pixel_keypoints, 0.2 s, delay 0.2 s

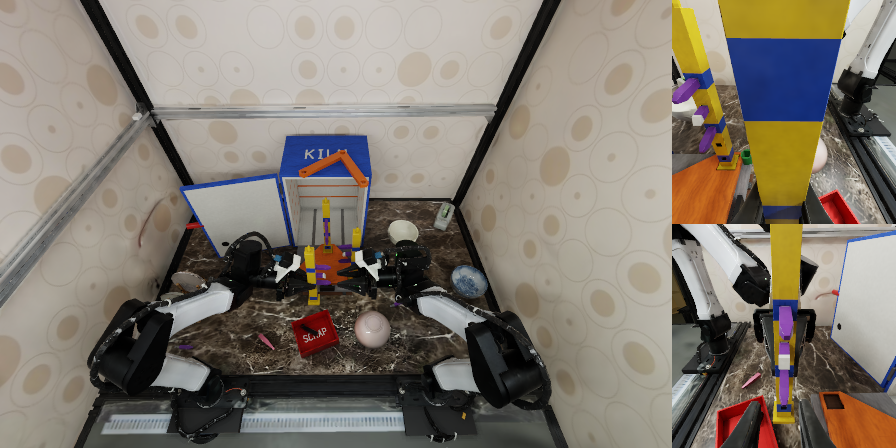R 16 147 764, -100 6 6, -1 -75 66, 26. L -69 162 788, 98 12 12, -1 75 -66, 22. Camera 907, 0 -64 -77

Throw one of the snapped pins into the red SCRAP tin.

R550574495505590492505563498 L431577490475588500476578481
